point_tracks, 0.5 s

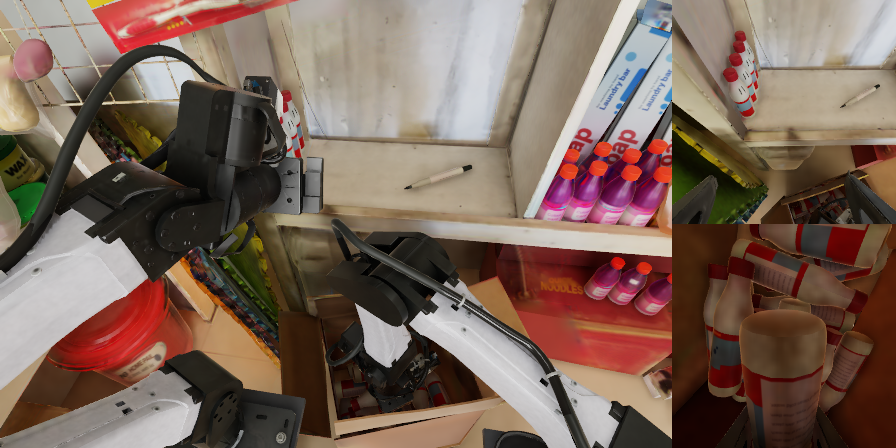R 109 360 820, 10 56 82, 41 73 -55, 39. L -72 -69 509, 20 -28 94, 98 9 -18, 92. Camera 1038, -10 -65 -75
0: (387.0, 376.9, 0.721)
1: (379.9, 376.6, 0.836)
2: (393.0, 403.0, 0.803)
10: (244.2, 190.3, 0.396)
11: (322.8, 175.7, 0.499)
12: (243.7, 170.7, 0.519)

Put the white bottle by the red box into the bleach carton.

0: (391.5, 394.9, 0.758)
1: (386.3, 396.7, 0.869)
2: (396.5, 419.4, 0.838)
10: (244.2, 190.2, 0.396)
11: (322.8, 175.6, 0.498)
12: (243.7, 170.6, 0.519)
